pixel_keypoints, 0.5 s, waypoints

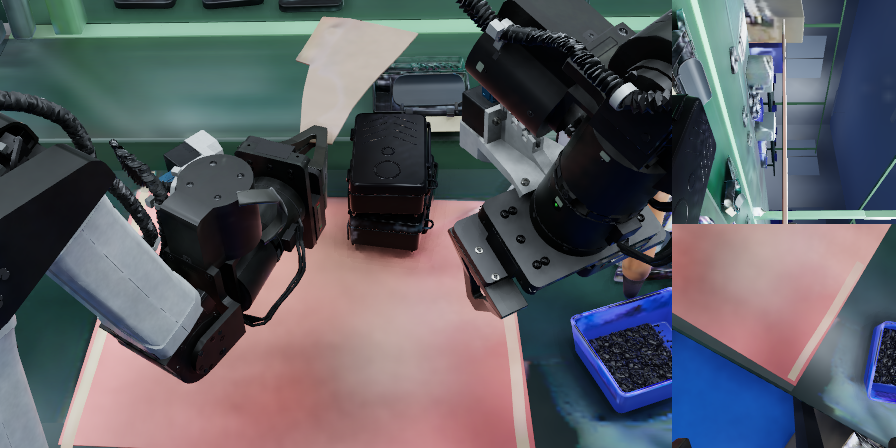R 140 34 637, -12 45 89, 88 -36 30, 85. L -19 -79 818, 38 -68 62, -6 -69 -72, 3. Camera 704, -4 -70 -71

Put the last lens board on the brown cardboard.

R752451501627612500751530501 L461574499522438505522460500
